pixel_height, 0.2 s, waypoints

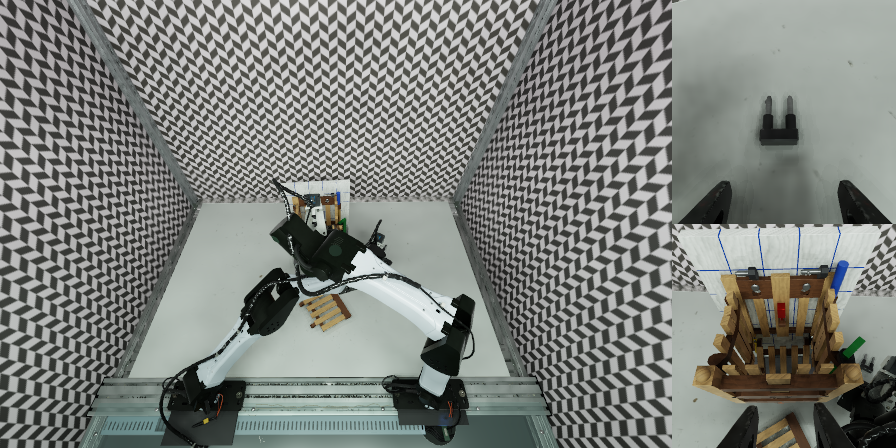R -54 559 434, -3 55 84, 100 -2 5, 33. L 137 844 538, 39 57 72, 88 1 -48, 63. Camera 887, -1 77 63, 100 1 0

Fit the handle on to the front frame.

R318231329500500500499 L376256042500499500501
